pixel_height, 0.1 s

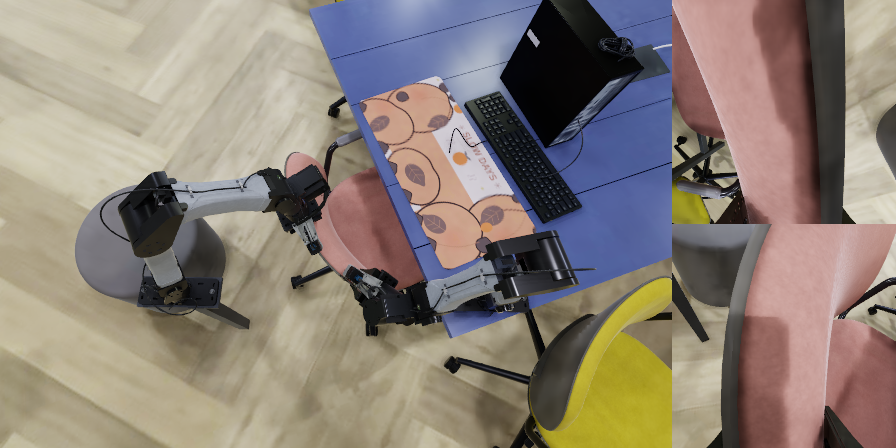R 58 963 221, -55 62 55, 56 -21 80, 45. L -77 934 373, 21 97 10, -89 23 -40, 42. Camera 978, 0 93 36, 100 0 0

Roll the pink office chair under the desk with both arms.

R362267014496505503490 L314207044502506499490
